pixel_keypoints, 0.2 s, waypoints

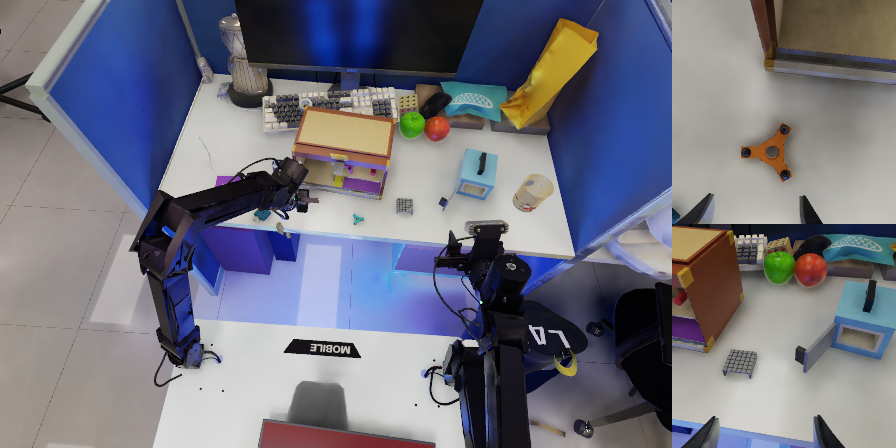R 281 24 805, -8 -67 74, 100 -5 6, 43. L -128 -65 1006, 1 -3 100, 100 6 -1, 43. Camera 908, 2 -48 -88

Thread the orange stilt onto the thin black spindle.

R646578500611517500641515500 L449463525465467522446465522
